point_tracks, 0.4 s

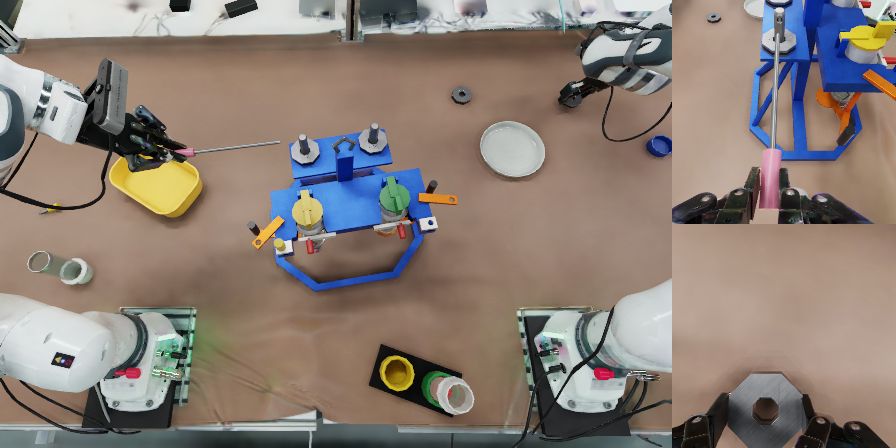R 718 -382 1077, -3 15 99, 97 -25 6, 58. L -308 -137 689, 63 18 76, 15 92 -35, 16. Camera 934, -2 -33 -94
0: (602.0, 76.3, 0.959)
1: (559.7, 101.5, 1.075)
2: (583.5, 95.6, 1.080)
10: (109.5, 130.1, 0.599)
11: (178.0, 161.5, 0.683)
12: (178.0, 145.9, 0.696)

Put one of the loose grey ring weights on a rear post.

0: (609.7, 70.2, 0.930)
1: (571.8, 95.6, 1.047)
2: (583.7, 92.8, 1.050)
10: (100.5, 139.3, 0.597)
11: (170.0, 165.4, 0.686)
12: (169.9, 156.3, 0.693)
